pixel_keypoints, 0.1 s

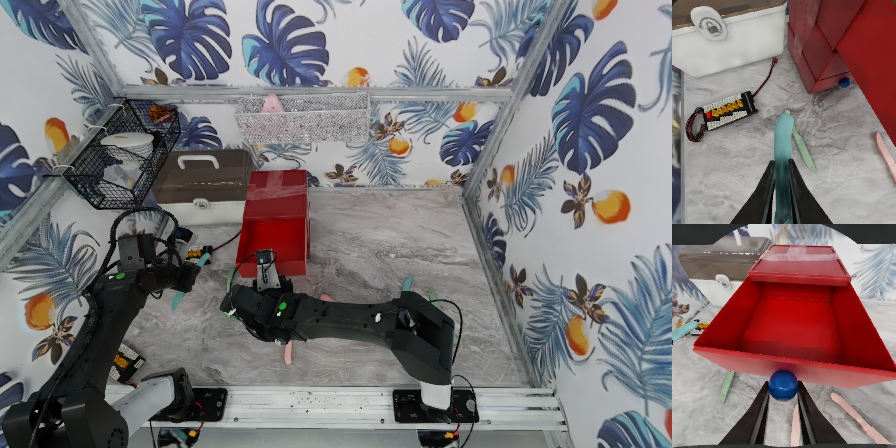R -162 134 768, -18 -36 92, 98 -15 13, 28. L -375 121 808, 18 0 98, 96 21 -17, 16. Camera 872, 0 -63 -78

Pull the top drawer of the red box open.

R438627492435586497443584492 L327579500363569502357566498
